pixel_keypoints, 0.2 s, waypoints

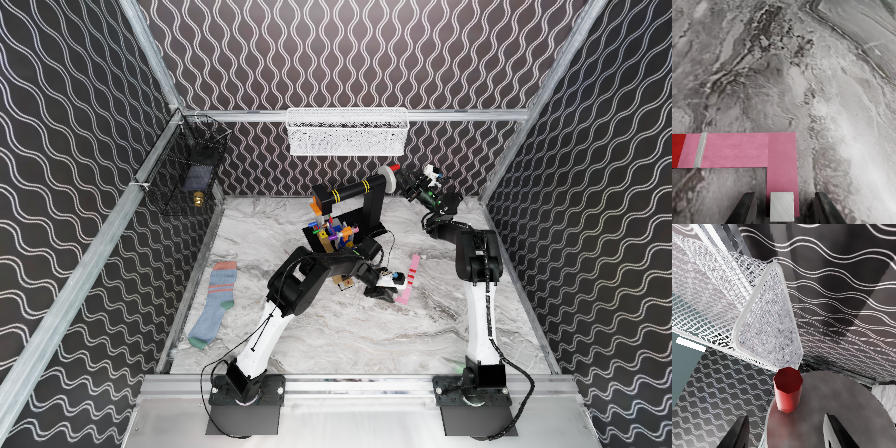R 232 -171 976, -72 -69 11, -16 31 94, 45. L 189 240 940, 73 63 28, -39 72 -58, 36. Camera 900, 0 -63 -78

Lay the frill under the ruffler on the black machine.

R592462500569421505564433495 L531575498555614502558597496
